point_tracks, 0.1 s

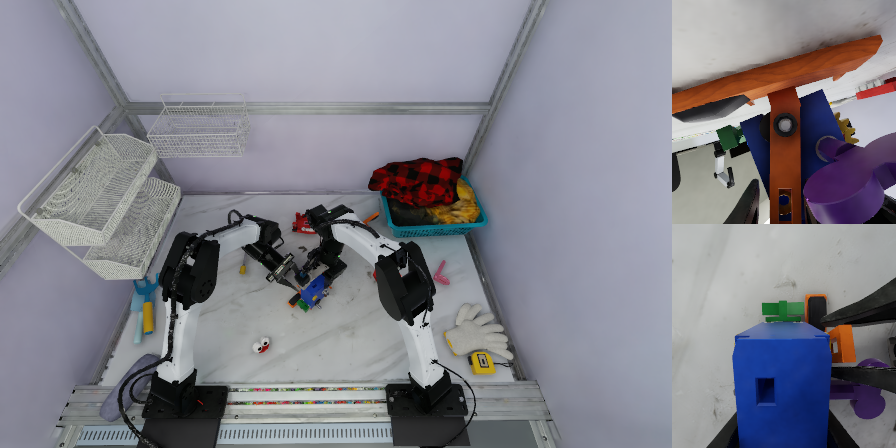R -47 167 871, -27 76 59, -74 -55 39, 47. L -110 182 876, 73 68 10, 65 -73 22, 30. Camera 883, 1 -62 -79
0: (330.7, 251.5, 0.801)
1: (328.5, 286.9, 0.859)
2: (312.6, 272.9, 0.884)
10: (269.6, 257.7, 0.864)
11: (305.1, 277.9, 0.882)
12: (293.8, 290.7, 0.871)

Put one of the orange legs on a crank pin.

0: (330.7, 251.6, 0.801)
1: (322.9, 282.0, 0.868)
2: (318.1, 277.8, 0.875)
10: (269.3, 257.8, 0.864)
11: (305.0, 277.6, 0.881)
12: (293.7, 290.8, 0.869)
